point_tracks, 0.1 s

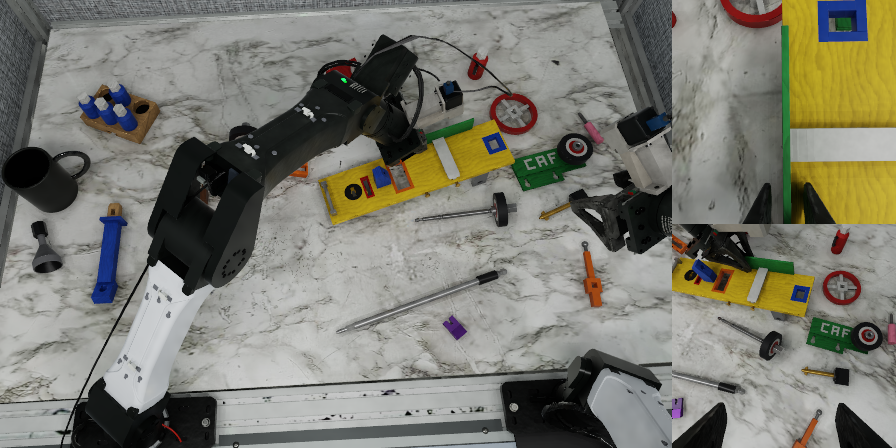R 330 -37 636, -35 -23 91, 84 -50 20, 71. L 136 -135 849, 59 13 80, 29 89 -36, 22. Camera 790, -1 -38 -93
0: (696.7, 215.0, 0.527)
1: (573.7, 212.0, 0.627)
2: (627.7, 176.7, 0.645)
10: (380.8, 121.6, 0.753)
11: (422.6, 153.1, 0.841)
12: (413.7, 132.3, 0.856)

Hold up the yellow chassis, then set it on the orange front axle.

0: (696.6, 215.1, 0.527)
1: (573.4, 212.2, 0.627)
2: (627.7, 176.6, 0.645)
10: (380.8, 121.6, 0.753)
11: (420.3, 147.6, 0.845)
12: (416.0, 137.6, 0.853)
